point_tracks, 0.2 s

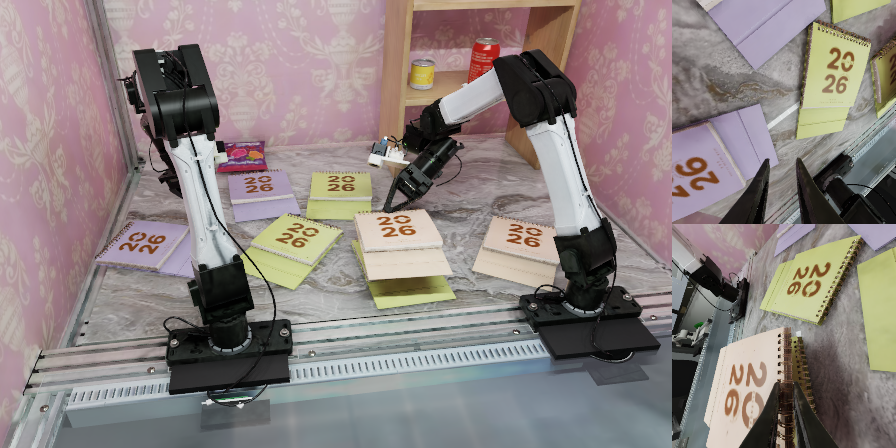R 114 -35 1109, -67 74 -12, -7 10 99, 16. L -259 -42 1058, 37 80 47, 85 -10 -51, 28. Camera 657, 0 -83 -55
0: (426.8, 166.1, 1.123)
1: (391.5, 206.2, 1.091)
2: (388.5, 208.4, 1.126)
10: (175.9, 151.2, 1.002)
11: (215.4, 201.6, 1.046)
12: (198.1, 204.4, 1.070)

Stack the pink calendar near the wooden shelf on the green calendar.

0: (426.0, 175.8, 1.130)
1: (390.1, 216.6, 1.106)
2: (388.4, 217.4, 1.126)
10: (175.9, 151.2, 1.002)
11: (215.6, 201.6, 1.045)
12: (197.9, 204.4, 1.070)
